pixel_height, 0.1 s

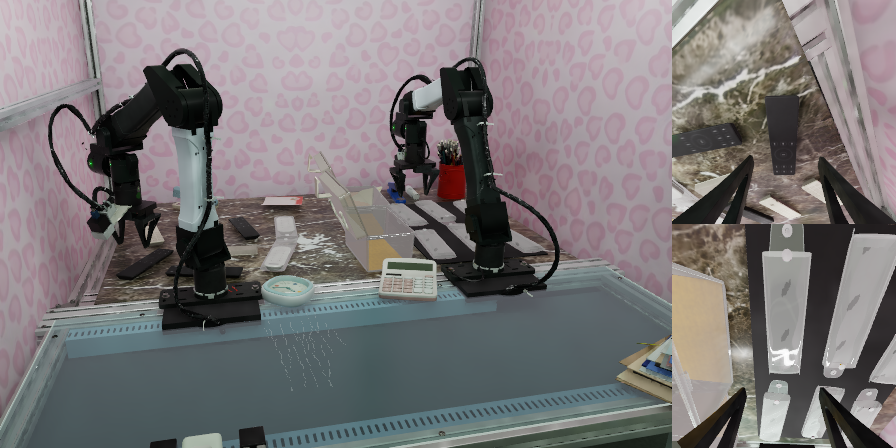R 217 426 1516, 0 100 -1, 96 0 29, 74. L -455 444 1178, -1 100 1, -95 -2 30, 66. Camera 520, 0 32 95, 100 0 0

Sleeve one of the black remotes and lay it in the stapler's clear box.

R412205054505501502499 L133258034500498502499
